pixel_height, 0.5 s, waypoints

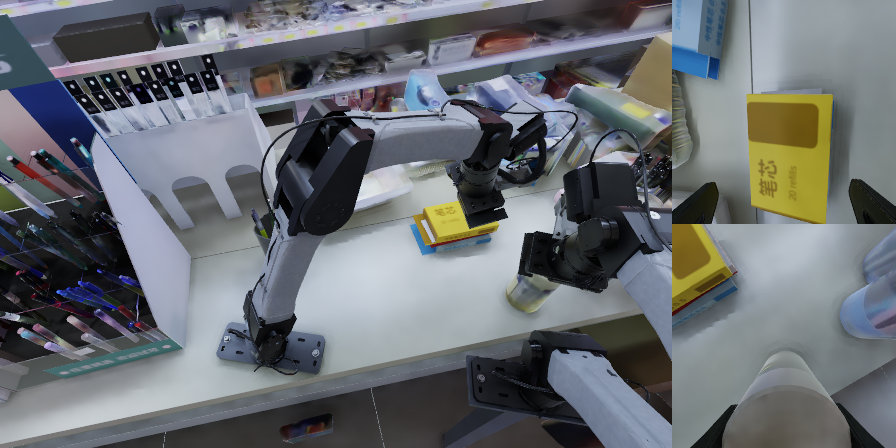R 315 511 298, 14 91 40, 94 0 -34, 64. L 233 514 458, 22 92 32, 18 28 -94, 91. Camera 630, -7 77 63, 100 9 0

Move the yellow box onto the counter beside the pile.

R546267119500500500486 L467211091497501503501
